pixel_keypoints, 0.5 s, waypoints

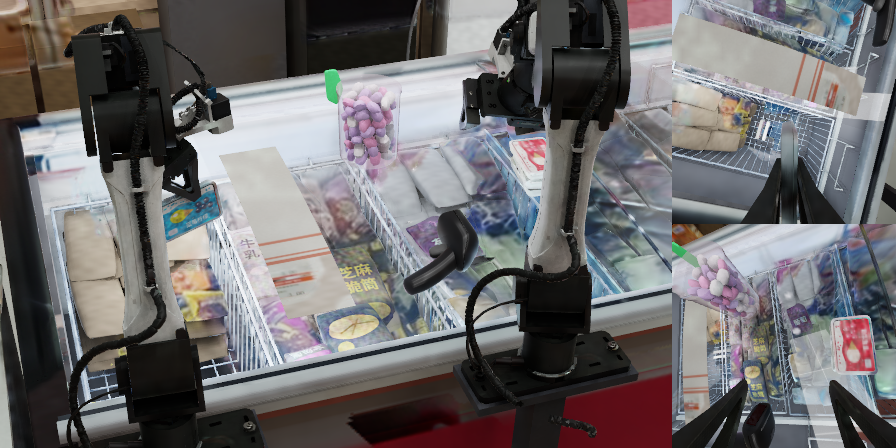R 228 -145 1611, -26 38 89, 97 7 25, 84. L -200 -47 1508, 42 62 66, 55 40 -73, 15. Camera 1351, 0 -82 -58

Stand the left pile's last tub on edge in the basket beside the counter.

R722288519663360518731353515 L296393508336490513330470510
